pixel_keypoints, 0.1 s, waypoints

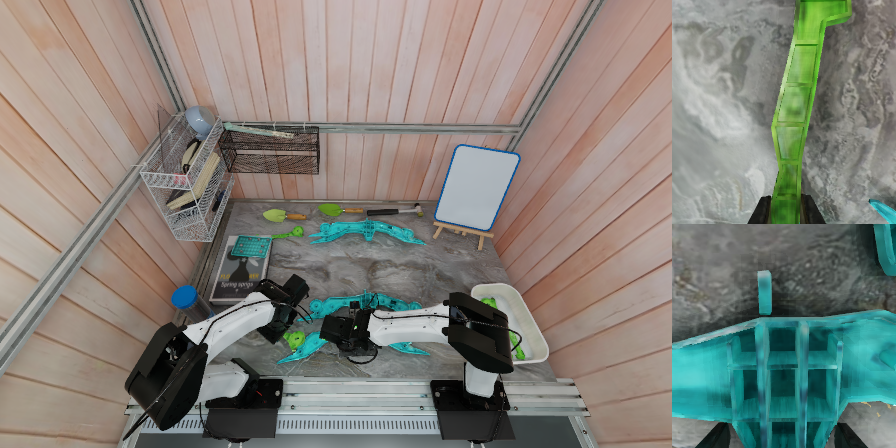R 58 368 826, -1 48 88, 100 -4 3, 55. L -177 318 823, -17 56 81, 57 -62 54, 15. Camera 886, 1 -65 -76

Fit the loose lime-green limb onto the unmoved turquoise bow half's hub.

R522675500509681501530680500 L442641505444653499440662509
